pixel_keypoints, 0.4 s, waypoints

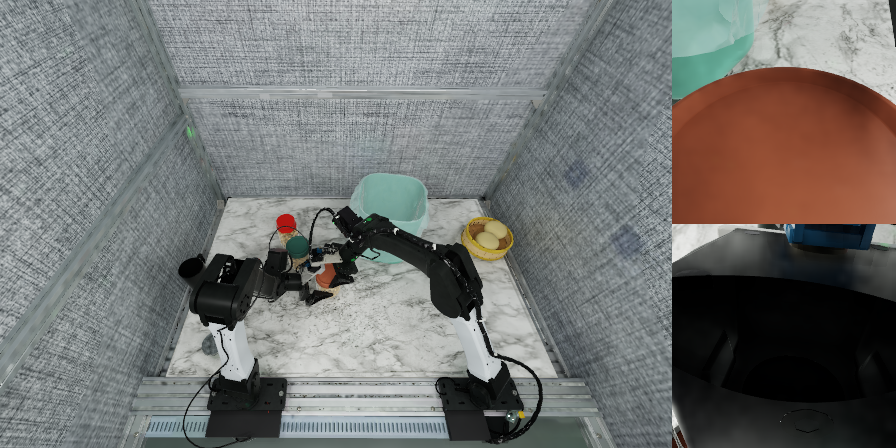R -23 156 865, -57 65 50, -30 -73 61, 88. L -30 192 907, 92 9 37, 18 76 -63, 85. Camera 876, 0 -64 -77

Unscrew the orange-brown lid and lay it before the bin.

R514535498499591499487561476 L455585502492608501491575485
